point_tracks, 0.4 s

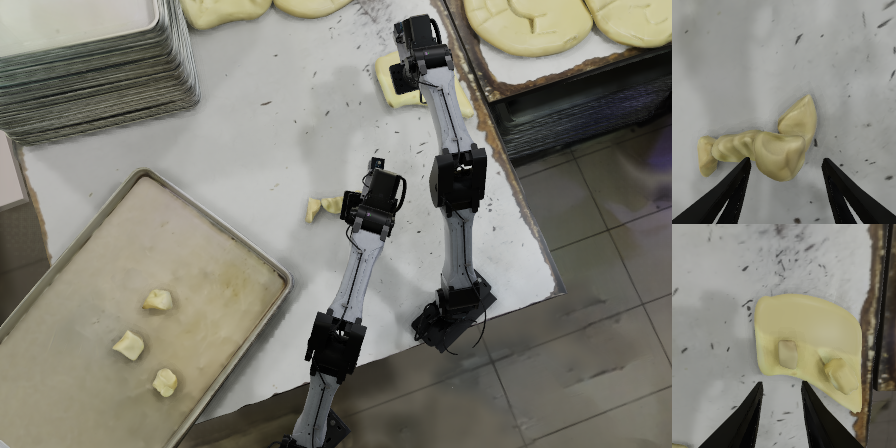R 166 -335 1459, -8 -8 99, 96 -28 5, 42. L 70 -44 1443, -5 -19 98, 99 15 8, 73. Camera 1459, 0 -21 -98
0: (418.5, 71.4, 1.340)
1: (394.9, 83.3, 1.457)
2: (420.3, 76.2, 1.460)
10: (371.9, 213.8, 1.325)
11: (386.2, 207.9, 1.447)
12: (346.3, 201.7, 1.439)

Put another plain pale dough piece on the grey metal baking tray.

0: (418.5, 71.4, 1.339)
1: (394.8, 83.4, 1.457)
2: (420.5, 76.1, 1.460)
10: (369.1, 212.5, 1.335)
11: (383.3, 206.7, 1.457)
12: (343.8, 200.6, 1.449)
